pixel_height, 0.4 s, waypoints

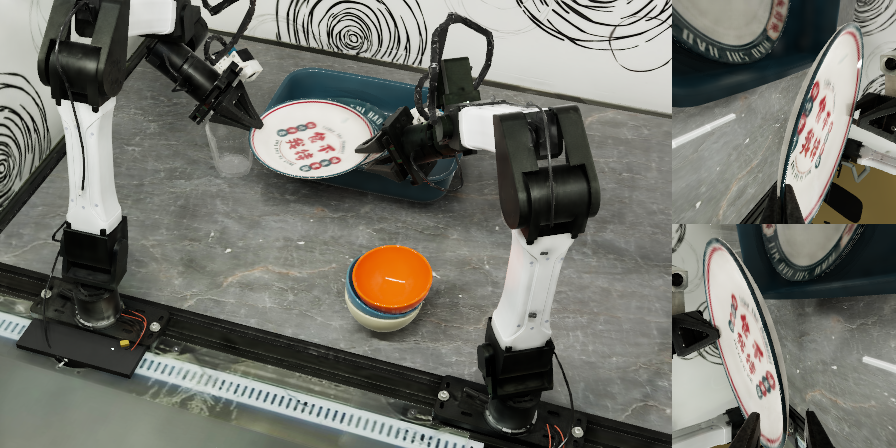R 53 929 1095, -73 58 38, 50 82 -29, 27. L -127 933 1180, 77 58 -27, 55 -82 -18, 3. Camera 1089, 0 70 71, 100 0 0

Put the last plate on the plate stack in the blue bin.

R368157155500501500477 L254123156500500500497
